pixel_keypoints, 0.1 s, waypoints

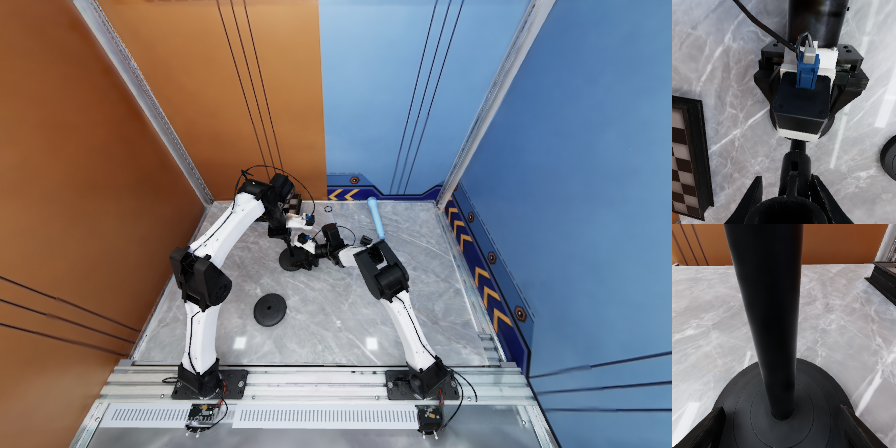R -161 128 895, -95 19 24, 1 -76 65, 79. L -177 35 788, 9 50 86, 8 86 -50, 35. Camera 796, 0 -64 -77

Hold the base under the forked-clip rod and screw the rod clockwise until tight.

R488543507460564515463537506 L438484487449520491453504483
